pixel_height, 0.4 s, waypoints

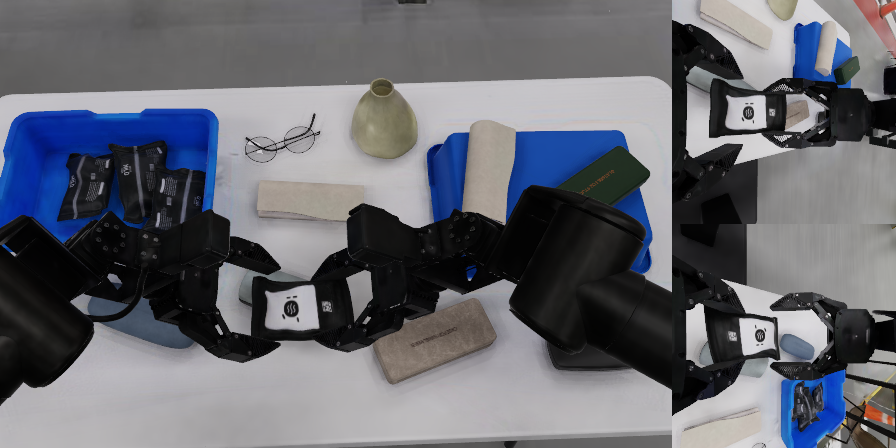R -20 722 252, -71 71 -3, -4 0 100, 68. L -70 718 252, 70 71 2, 4 -1 -100, 93. Camera 852, 0 89 46, 100 0 0

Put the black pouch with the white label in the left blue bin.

R320310129500500500494 L285311125500501500493
